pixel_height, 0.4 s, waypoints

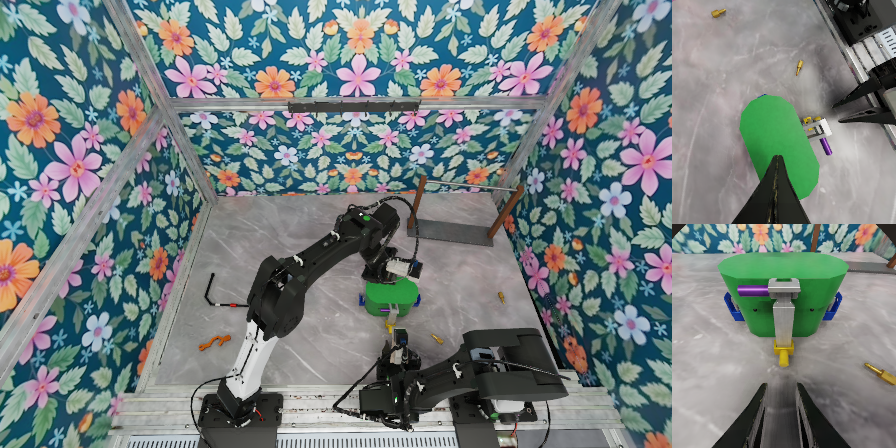R 149 851 261, 2 48 88, 100 1 -2, 29. L 147 742 393, 47 86 -20, -44 4 -90, 0. Camera 888, -1 78 63, 100 1 0

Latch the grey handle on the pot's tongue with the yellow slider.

R393344040500500500499 L391290121496505504500
